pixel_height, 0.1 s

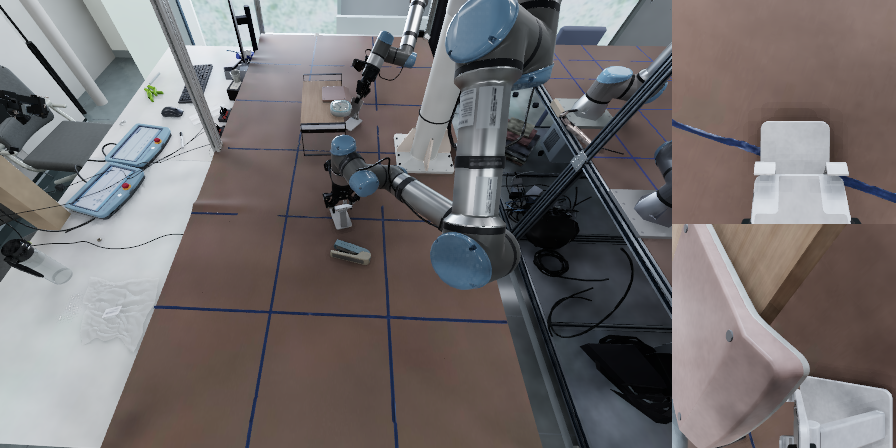R 107 889 1358, -43 71 -56, 43 71 57, 8. L 21 910 697, 0 100 0, 96 0 28, 65. Camera 1007, 0 83 57, 100 0 0

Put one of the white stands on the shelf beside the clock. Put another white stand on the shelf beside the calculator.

R358100122500500500492 L342204122500500500459
